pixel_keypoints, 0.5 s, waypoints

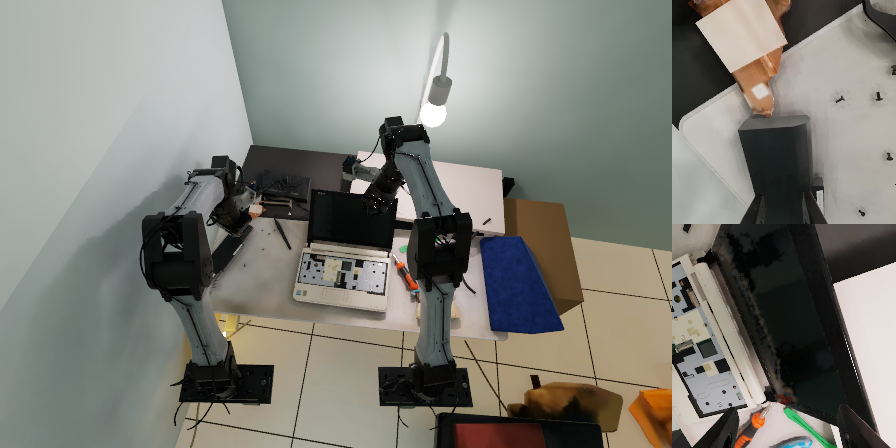R 99 -51 948, -25 49 83, 47 -69 55, 67. L -278 18 1024, -4 46 89, 82 52 -23, 27. Camera 931, -1 -51 -86

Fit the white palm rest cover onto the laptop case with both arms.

R539418528534482534537437529 L390472482408509486392495486
